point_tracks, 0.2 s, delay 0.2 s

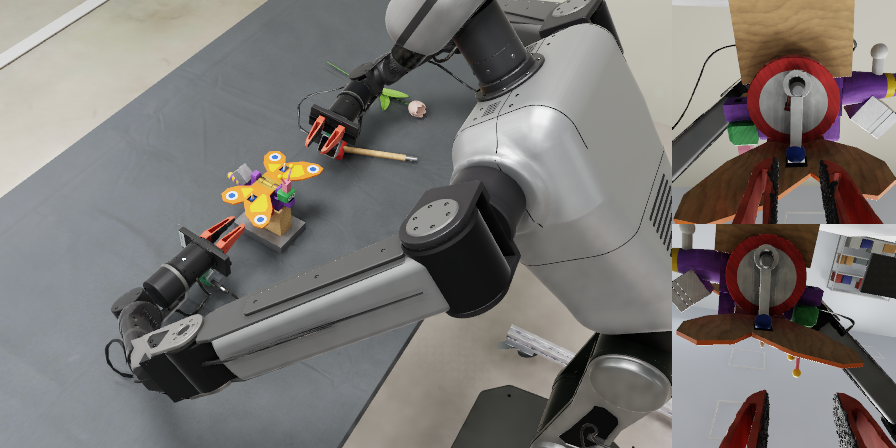R -37 -157 1288, -45 69 -57, 88 45 -15, 29. L -184 1 1181, 58 -61 54, -81 -49 32, 18. Camera 983, 0 -67 -74
0: (344.0, 108.6, 1.357)
1: (306.3, 139.0, 1.292)
2: (328.0, 149.6, 1.284)
10: (187.4, 267.3, 1.116)
11: (226.2, 219.6, 1.187)
12: (242.3, 229.9, 1.175)

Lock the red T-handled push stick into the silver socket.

0: (349.8, 110.1, 1.341)
1: (321.7, 147.6, 1.273)
2: (345.1, 157.6, 1.277)
10: (187.5, 267.3, 1.116)
11: (226.1, 219.5, 1.187)
12: (242.5, 230.0, 1.175)
